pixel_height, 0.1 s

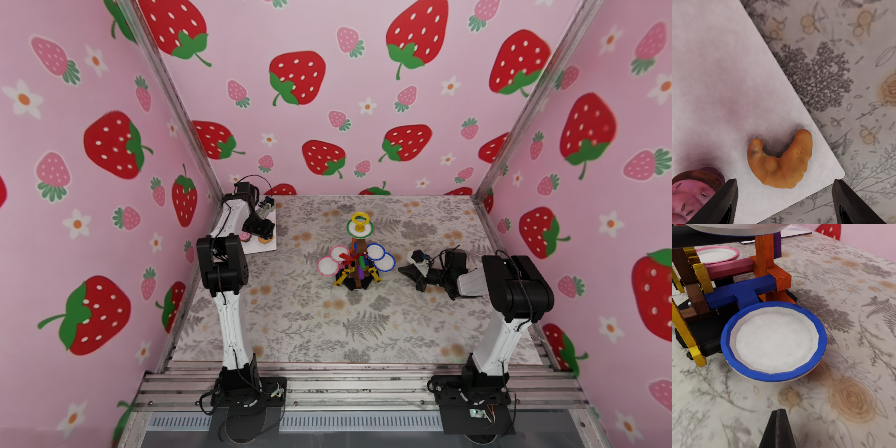R 229 854 481, -83 38 42, 44 -2 90, 0. L -285 824 628, 9 96 25, 92 2 -40, 66. Camera 886, -1 78 63, 100 1 0

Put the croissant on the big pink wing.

R402270032500500500500 L262234056499500498499
